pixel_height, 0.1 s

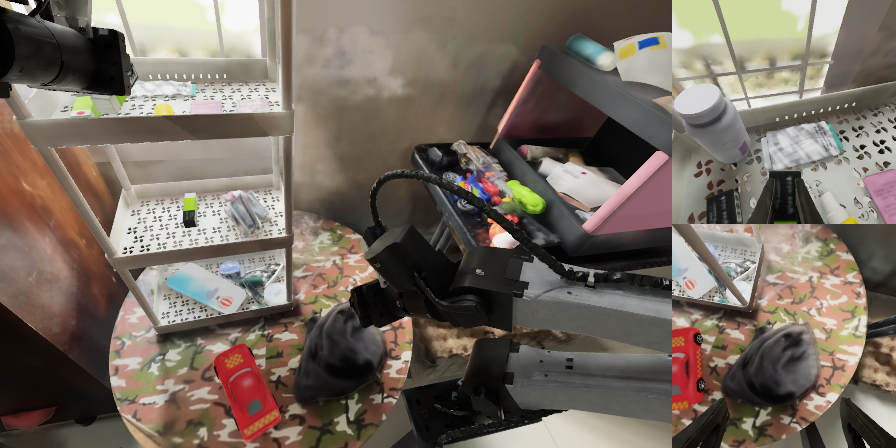R 119 494 304, -25 83 50, 90 1 44, 80. L -262 194 435, -2 45 89, 100 0 2, 15. Camera 745, 7 72 69, 99 -10 0

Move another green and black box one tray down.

R374295251500500500501 L115061561507499500496
